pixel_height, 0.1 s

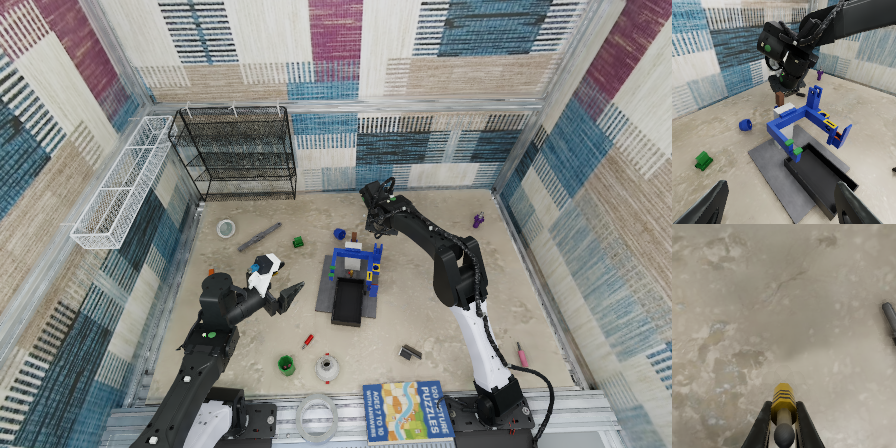R 138 848 649, 12 87 48, 97 0 -24, 16. L -125 689 383, 71 21 67, 69 0 -73, 73. Camera 915, -2 79 62, 100 2 0

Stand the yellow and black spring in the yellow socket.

R385217139501500500484 L290276226500500500501
